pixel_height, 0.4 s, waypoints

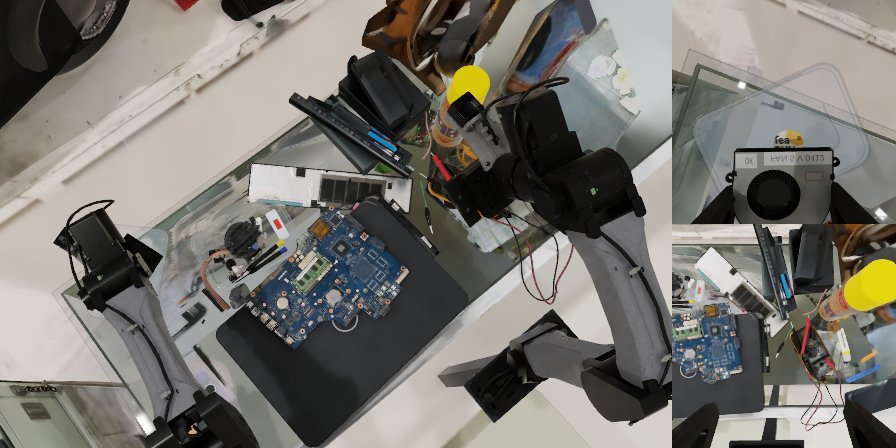R 190 831 298, -28 89 37, 79 -1 62, 92. L -354 1061 200, -30 93 20, 51 -2 86, 66. Camera 1133, 0 97 26, 100 0 0

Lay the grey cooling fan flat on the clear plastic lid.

R474172302 L123273041498496498495
